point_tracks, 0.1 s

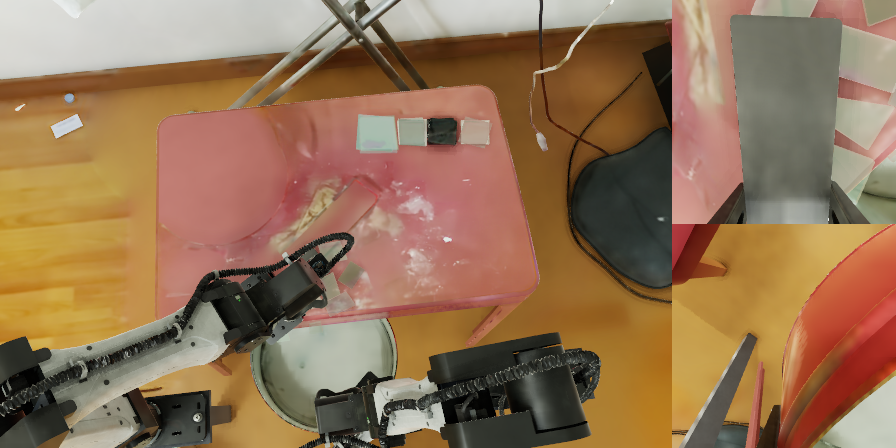R 76 328 892, 3 33 94, -75 -61 24, 4. L -101 122 832, 4 -3 100, 62 78 0, 52. Camera 856, -1 -33 -94
0: (381.7, 407.0, 0.779)
1: (383.1, 410.8, 0.889)
2: (372.9, 401.5, 0.895)
10: (262.0, 311.1, 0.712)
11: (289.0, 313.2, 0.831)
12: (262.5, 279.7, 0.832)

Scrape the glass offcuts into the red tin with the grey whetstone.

0: (381.7, 407.0, 0.779)
1: (382.3, 410.0, 0.890)
2: (373.7, 402.1, 0.895)
10: (260.9, 316.1, 0.701)
11: (280.9, 309.3, 0.820)
12: (270.0, 294.4, 0.821)
